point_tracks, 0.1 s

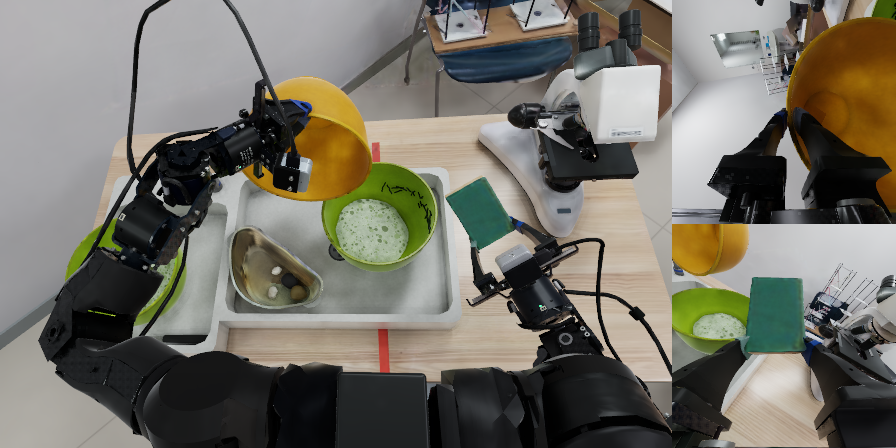R 240 10 677, -32 -76 56, 82 -52 -24, 55. L -42 -161 617, 70 -52 50, -18 55 81, 5. Camera 864, -9 -43 -90
0: (536.1, 297.5, 0.610)
1: (469.9, 243.1, 0.686)
2: (513.9, 218.2, 0.668)
10: (237.6, 146.4, 0.557)
11: (305.4, 116.7, 0.628)
12: (307.6, 103.0, 0.607)

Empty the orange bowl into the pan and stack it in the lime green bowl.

0: (549.1, 301.6, 0.617)
1: (496.5, 240.5, 0.692)
2: (516.4, 230.4, 0.684)
10: (237.1, 145.6, 0.557)
11: (303.1, 110.1, 0.623)
12: (303.5, 98.6, 0.607)
